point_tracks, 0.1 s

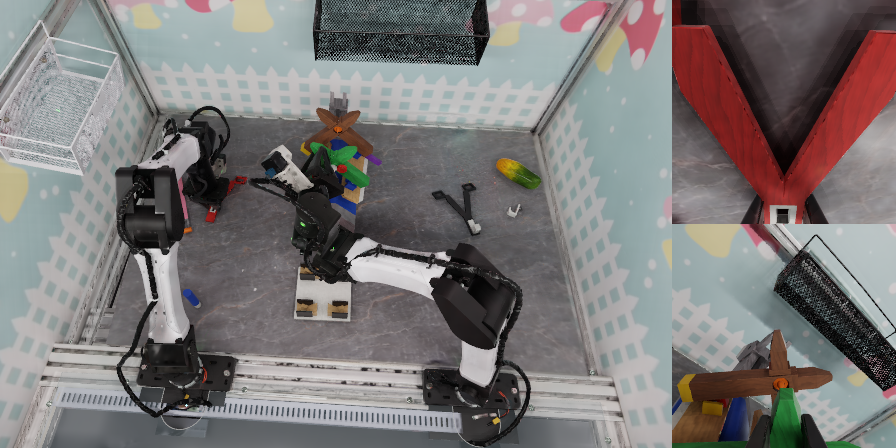R -34 -135 812, 9 -90 44, 72 -25 -65, 18. L -323 -47 1090, -3 54 84, 99 14 -6, 21. Camera 944, 1 -49 -87
0: (311.8, 208.9, 0.760)
1: (312.3, 158.5, 0.825)
2: (325.5, 151.7, 0.800)
10: (202.4, 177.1, 0.989)
11: (221.0, 207.3, 1.089)
12: (205.9, 205.1, 1.091)

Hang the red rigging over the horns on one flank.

0: (311.6, 209.7, 0.764)
1: (315.1, 158.0, 0.823)
2: (322.0, 154.4, 0.810)
10: (202.4, 177.1, 0.989)
11: (217.1, 206.7, 1.089)
12: (209.8, 205.7, 1.091)
